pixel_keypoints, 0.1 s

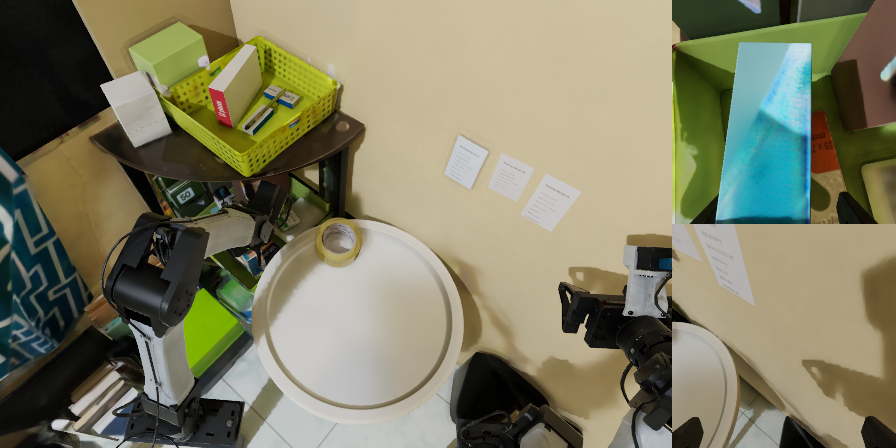R 388 100 614, 3 -41 91, 100 5 -1, 94. L -227 23 985, -41 4 91, 77 -53 36, 66. Camera 960, 1 -53 -84

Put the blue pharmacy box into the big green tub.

R813682500719597500799603500 L418514485422494486388527483
